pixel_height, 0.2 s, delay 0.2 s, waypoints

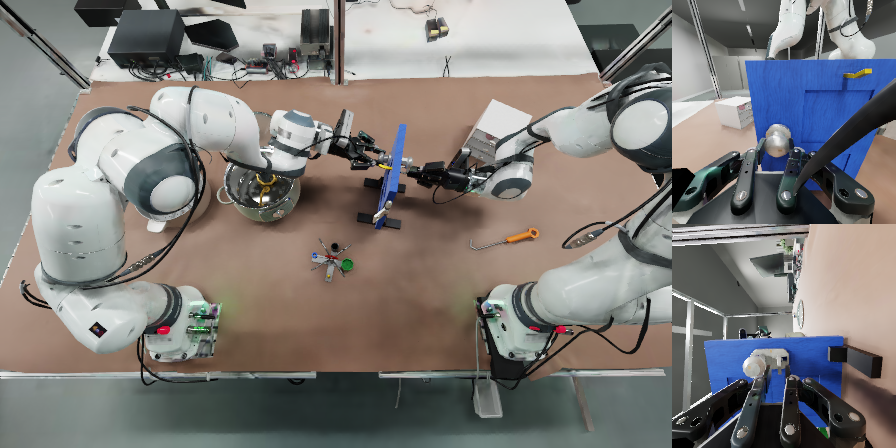R 249 790 476, -98 -1 21, -1 100 0, 22. L 139 749 503, 94 27 -19, -20 0 -98, 38. Camera 935, -1 94 35, 100 1 0

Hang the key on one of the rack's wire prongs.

R408171142502500498499 L381159187500500500462
